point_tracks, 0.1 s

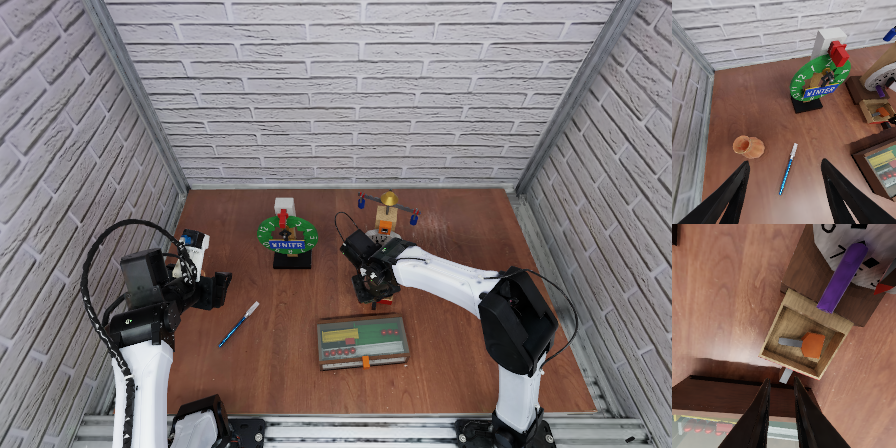R 91 175 901, -3 41 91, 96 -25 15, 24. L -267 108 752, 17 -21 96, 98 15 -14, 73. Camera 896, 0 -62 -79
0: (378.0, 279.9, 0.792)
1: (363.3, 294.8, 0.898)
2: (379.6, 290.0, 0.905)
10: (176.6, 297.4, 0.637)
11: (231.2, 278.3, 0.745)
12: (190.9, 270.7, 0.759)

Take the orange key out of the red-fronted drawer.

0: (379.1, 276.7, 0.802)
1: (365.6, 298.0, 0.900)
2: (379.6, 289.1, 0.913)
10: (176.7, 297.5, 0.637)
11: (231.3, 278.5, 0.746)
12: (191.1, 270.9, 0.759)
